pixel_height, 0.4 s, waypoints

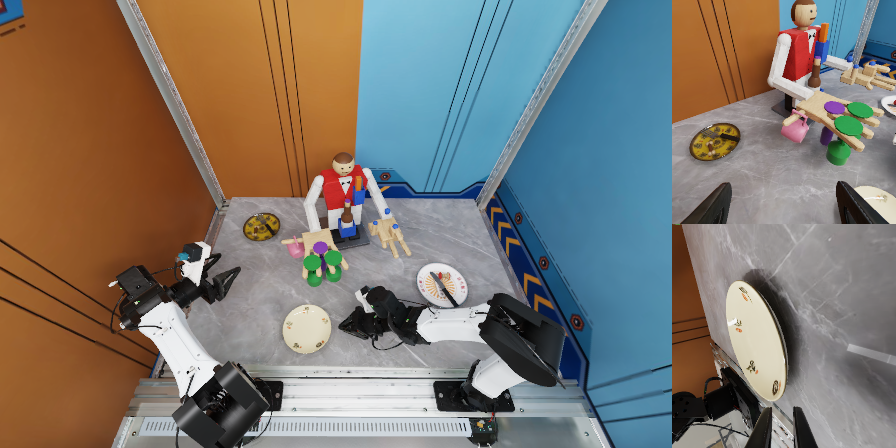R 18 829 294, -77 62 11, 62 78 -8, 15. L -283 601 374, 55 24 80, 82 1 -57, 71. Camera 885, -1 77 64, 100 1 0

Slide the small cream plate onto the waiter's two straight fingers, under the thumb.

R343328052500499501499 L227264284500500500499
